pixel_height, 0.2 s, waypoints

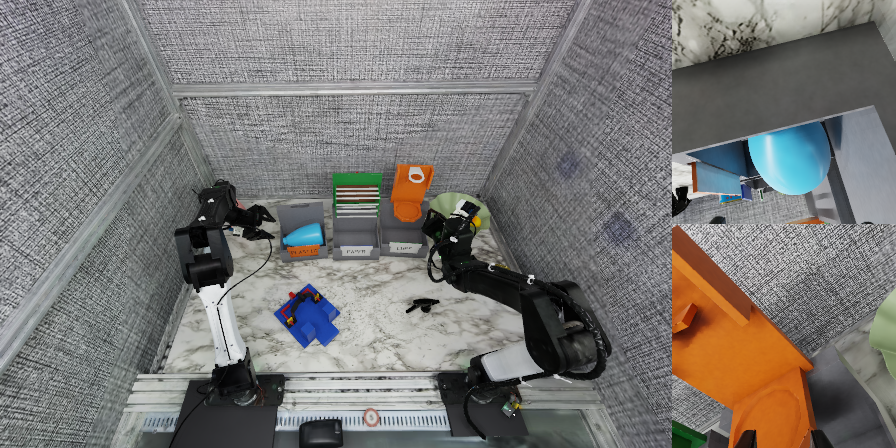R 297 638 595, 2 16 99, 78 62 -12, 25. L -236 736 627, 66 72 21, -3 -25 97, 60. Camera 856, -1 75 66, 100 2 0

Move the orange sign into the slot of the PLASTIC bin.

R434209232517506475501 L271229121500500501501
